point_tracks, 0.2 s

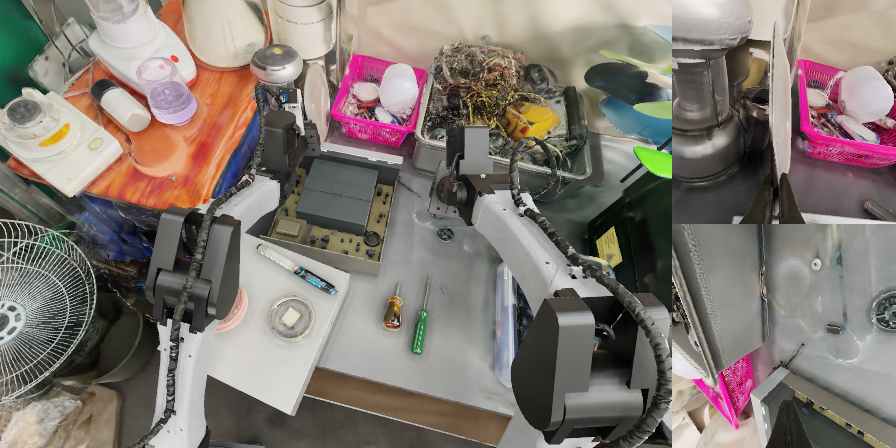R 221 -74 716, 9 -13 99, -20 97 15, 1. L -65 -232 798, 24 -66 71, 96 7 -26, 6. Camera 699, 1 -51 -86
0: (456.3, 190.8, 0.597)
1: (442.6, 183.8, 0.714)
2: (440.1, 193.6, 0.717)
10: (290.7, 150.8, 0.713)
11: (313.3, 124.6, 0.795)
12: (302.7, 124.7, 0.802)

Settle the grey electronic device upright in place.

0: (468.9, 186.1, 0.571)
1: (453.8, 175.4, 0.686)
2: (451.0, 185.8, 0.690)
10: (292.1, 153.6, 0.715)
11: (312.4, 127.4, 0.799)
12: (304.3, 127.4, 0.804)
